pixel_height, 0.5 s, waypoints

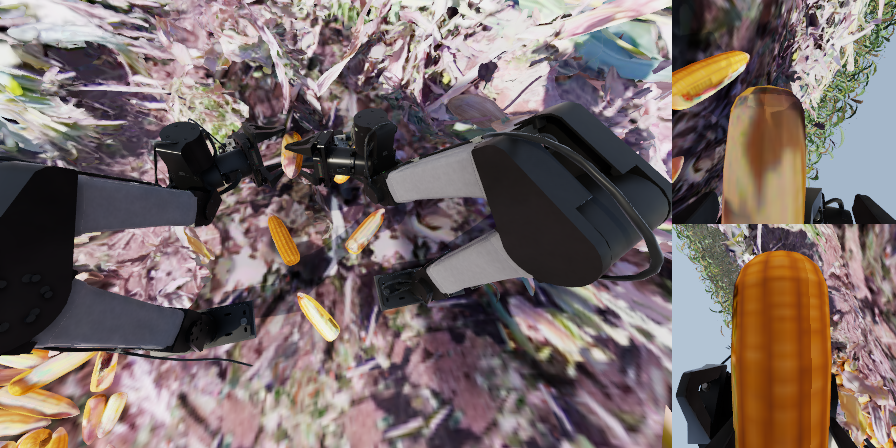R -64 432 269, -94 26 22, 14 88 -45, 45. L -89 432 291, 81 20 55, -10 -87 48, 78. Camera 715, 7 96 26, 100 -7 0

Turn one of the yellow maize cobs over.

R267158230542456448489 L232156292500476501501
